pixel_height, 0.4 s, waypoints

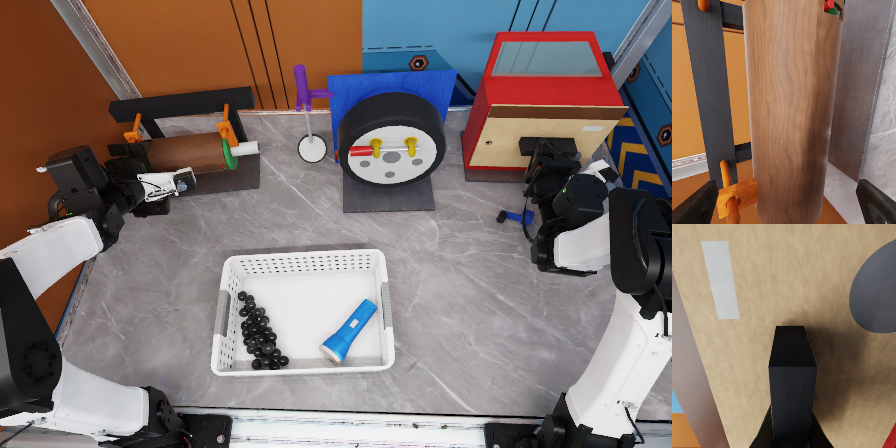R 373 601 515, 8 -1 100, -1 100 1, 16. L -389 577 477, 9 48 87, 5 87 -49, 98. Camera 720, -5 86 50, 100 6 0

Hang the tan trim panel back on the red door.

R542144118500499500484 L157168143500500500501
